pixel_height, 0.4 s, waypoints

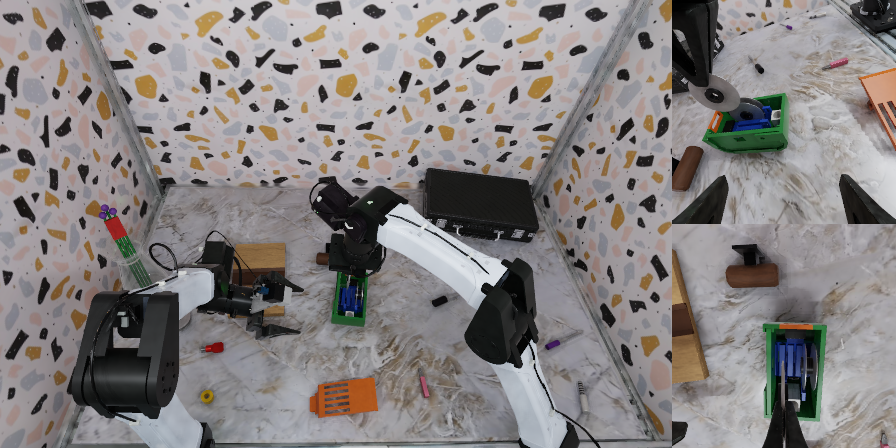R 52 695 495, -5 96 27, 99 8 -8, 2. L -63 741 413, 92 40 6, -4 25 -97, 84. Camera 848, 2 75 66, 100 -3 0

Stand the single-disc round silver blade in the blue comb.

R355270136499501490498 L294316083516504502501
